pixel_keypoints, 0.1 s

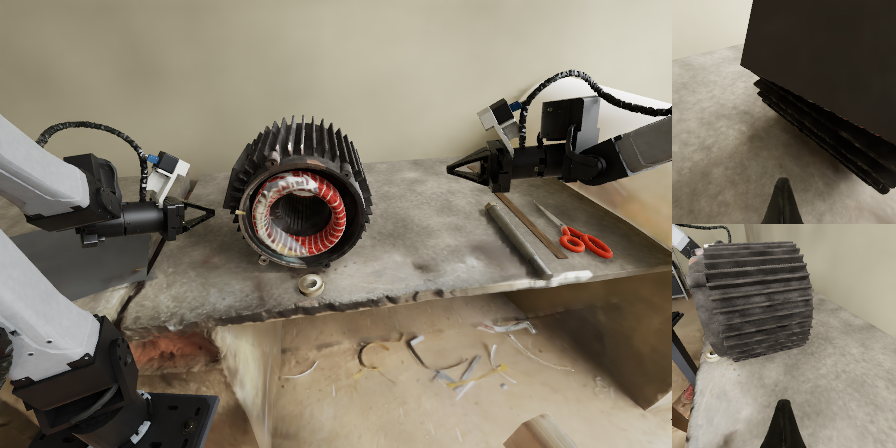R 225 -105 564, -95 4 32, 25 -56 79, 0. L -255 -22 588, 70 -10 71, 70 27 -66, 0. Camera 417, -3 -81 -59

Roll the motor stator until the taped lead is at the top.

R688409500 L306483501378473496374468494
